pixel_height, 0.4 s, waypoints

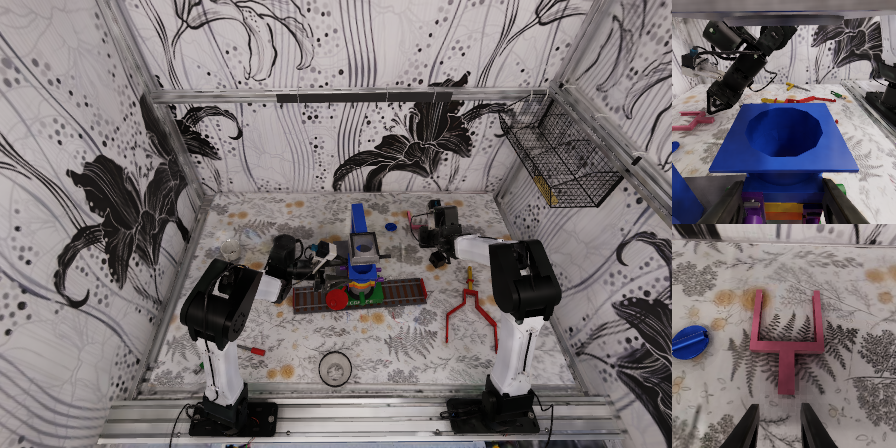R 297 843 656, -5 70 71, 100 2 5, 31. L 23 749 455, 99 13 4, 4 0 -100, 54. Camera 897, -1 77 64, 100 1 0

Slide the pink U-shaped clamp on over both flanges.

R427234046500502498501 L346274139494499503460
